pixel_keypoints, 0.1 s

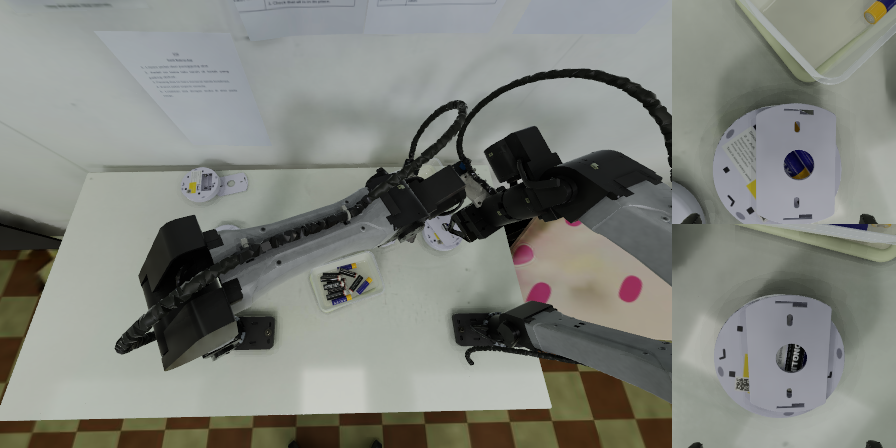R 285 -6 537, -10 20 97, 85 -49 18, 70. L 118 -15 546, 14 -4 99, 93 35 -12, 71. Camera 627, 1 -34 -94

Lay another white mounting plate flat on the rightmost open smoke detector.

R682487459622526467652497465 L546495446561503460524484457
